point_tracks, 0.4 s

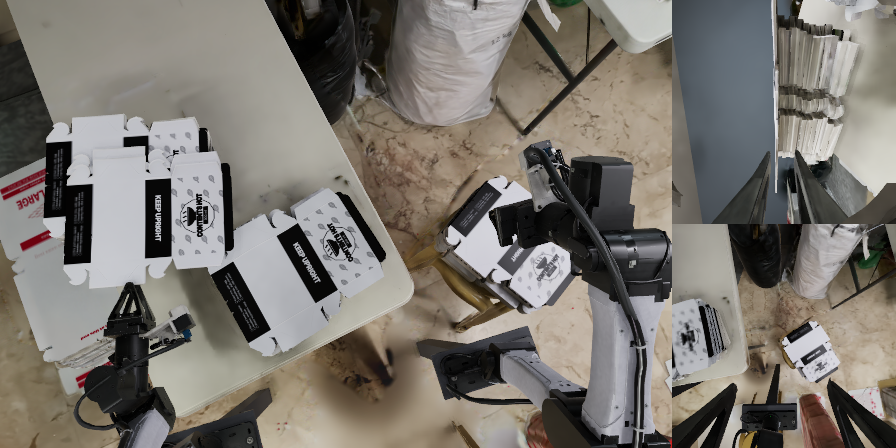R 302 -27 744, -11 -26 96, 96 -27 4, 92. L -392 128 881, -12 -94 32, 0 32 95, 23. Camera 1028, -1 -22 -97
0: (565.2, 227.0, 0.628)
1: (488.9, 217.0, 0.741)
2: (553.9, 198.4, 0.746)
10: (131.3, 354.4, 0.843)
11: (137.5, 292.2, 0.902)
12: (128.2, 288.1, 0.861)

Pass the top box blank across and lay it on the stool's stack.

0: (565.3, 226.9, 0.628)
1: (488.9, 216.8, 0.741)
2: (553.9, 198.3, 0.746)
10: (132.1, 350.3, 0.836)
11: (140.0, 289.2, 0.905)
12: (126.9, 282.5, 0.846)
